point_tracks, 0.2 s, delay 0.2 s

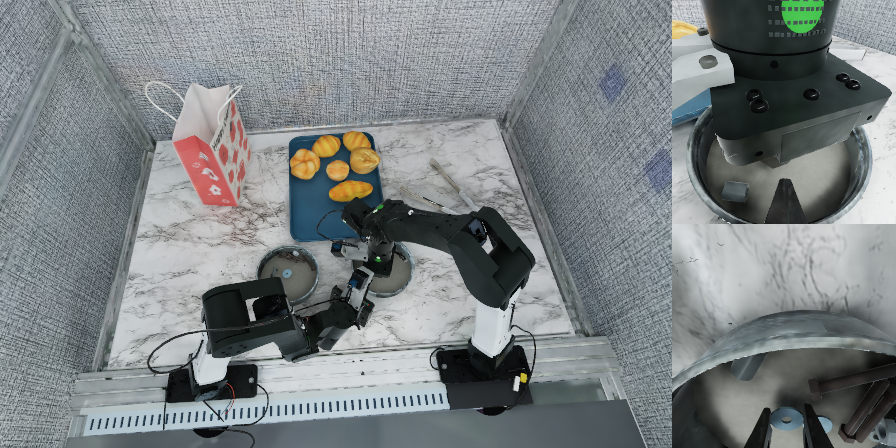R 105 115 984, 3 51 86, 22 -84 49, 20. L 80 146 936, 58 -53 62, 81 49 -34, 0. Camera 935, -2 -50 -87
0: (380.2, 247.3, 0.881)
1: (375.7, 276.1, 0.974)
2: (378.3, 261.9, 0.994)
10: (340.5, 317.6, 0.861)
11: (372.3, 286.3, 0.932)
12: (365.4, 281.8, 0.939)

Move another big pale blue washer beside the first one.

0: (378.7, 249.3, 0.889)
1: (374.2, 279.9, 0.979)
2: (378.1, 261.2, 1.005)
10: (338.7, 319.2, 0.869)
11: (369.6, 289.5, 0.945)
12: (362.9, 285.0, 0.951)
